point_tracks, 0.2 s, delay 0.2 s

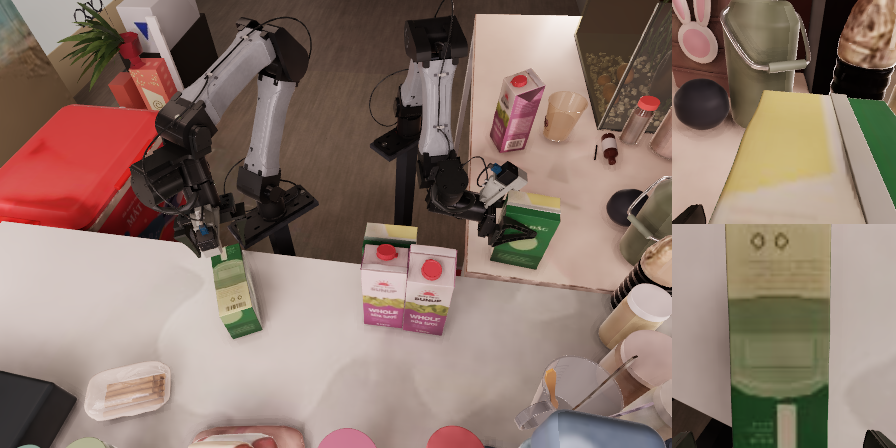R -225 41 839, 17 84 51, -95 27 -13, 86. L 377 -12 847, 97 22 -12, -24 71 -66, 85. Camera 781, -8 -64 -77
0: (199.9, 190.8, 0.777)
1: (246.9, 237.8, 0.846)
2: (193.2, 252.8, 0.832)
10: (466.8, 205.0, 0.861)
11: (529.7, 237.5, 0.812)
12: (526.9, 199.8, 0.882)

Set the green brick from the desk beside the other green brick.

0: (200.0, 190.7, 0.777)
1: (247.0, 237.7, 0.845)
2: (193.2, 252.7, 0.832)
10: (439.8, 201.4, 0.875)
11: (496.2, 239.1, 0.828)
12: (500.8, 200.6, 0.891)
